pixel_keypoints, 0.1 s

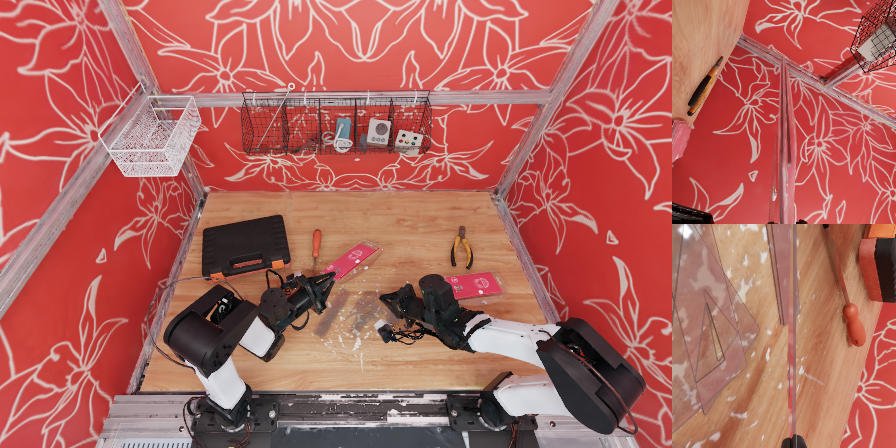R 135 205 868, -67 -6 74, -39 -82 -42, 1. L -12 143 842, 74 -51 43, -32 -84 -44, 9. Camera 875, -1 -64 -77

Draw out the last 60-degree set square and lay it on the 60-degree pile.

R585632521549620517547615521 L460621500494575502497583498
